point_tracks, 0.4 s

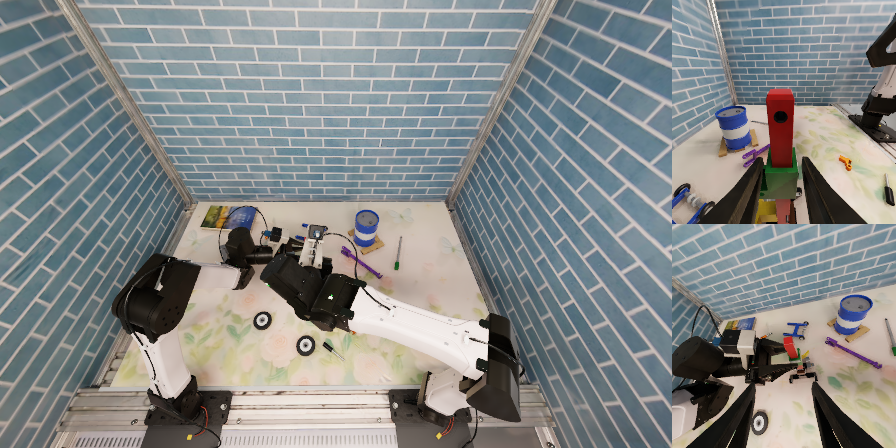R -76 82 621, -16 -34 93, 96 15 22, 58. L -88 86 749, 100 -4 6, 7 77 -63, 39. Camera 801, 1 -64 -77
0: (308.1, 284.7, 0.510)
1: (289.4, 255.2, 0.612)
2: (320.8, 259.0, 0.630)
10: (265.7, 254.8, 0.743)
11: (306.5, 261.5, 0.731)
12: (306.6, 244.7, 0.768)

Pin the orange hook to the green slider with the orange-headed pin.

0: (311.8, 284.3, 0.524)
1: (293.0, 258.2, 0.629)
2: (323.6, 261.9, 0.646)
10: (255.0, 252.4, 0.750)
11: (295.6, 258.3, 0.741)
12: (295.7, 241.6, 0.779)
